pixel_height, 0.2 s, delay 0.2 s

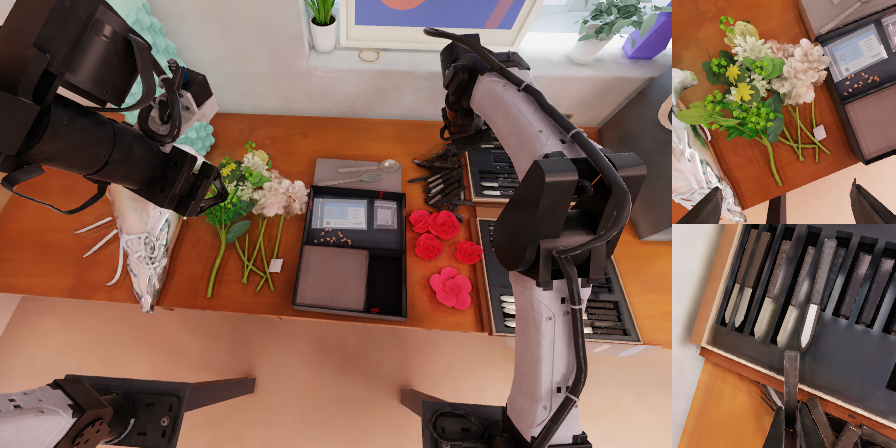R 270 515 450, 40 87 30, 25 21 -95, 7. L -199 329 222, 18 93 33, 88 0 -48, 78. Camera 572, -3 90 43, 100 3 0

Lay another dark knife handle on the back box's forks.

R505143061506532497493 L196183242500500500501
